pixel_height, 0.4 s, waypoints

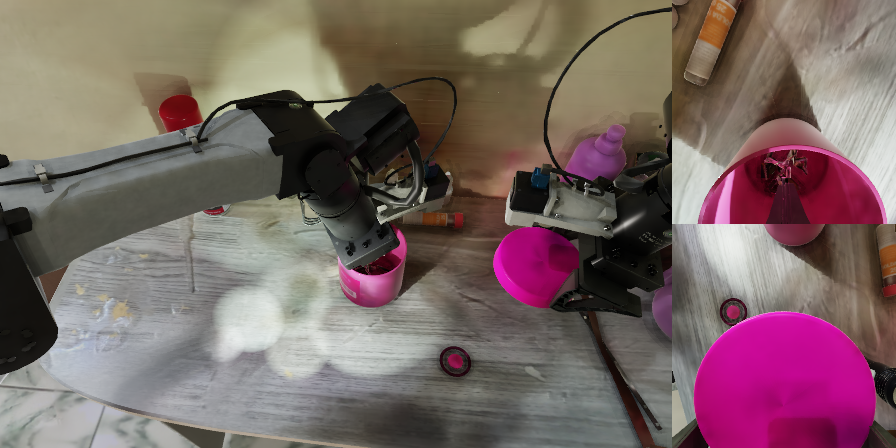R 226 450 253, -35 93 7, 27 3 96, 88. L 31 516 322, 32 94 10, 35 -2 -94, 1. Camera 595, -3 82 57, 100 4 0

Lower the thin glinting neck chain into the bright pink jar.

R562268146500500500460 L375249078501500500499
